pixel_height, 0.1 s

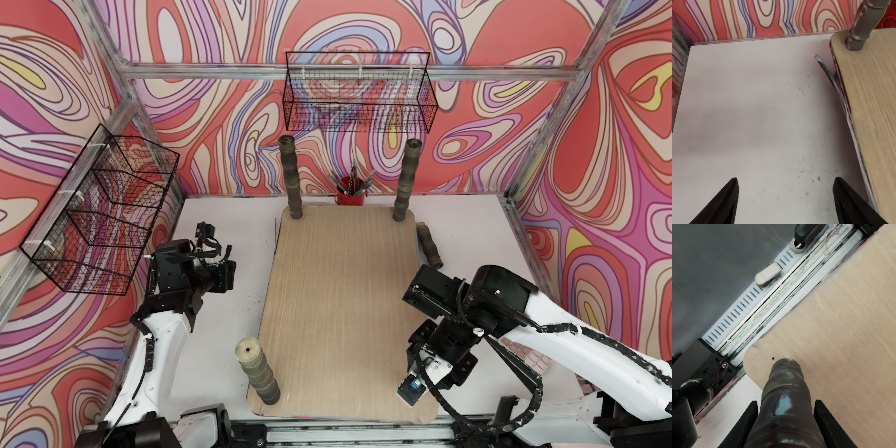R 159 655 185, -26 94 -22, -71 -3 71, 40. L -273 704 448, 6 63 77, 100 0 -9, 65. Camera 894, 0 78 63, 100 -1 0

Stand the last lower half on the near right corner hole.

R430384235496492501494 L219265190500500500501
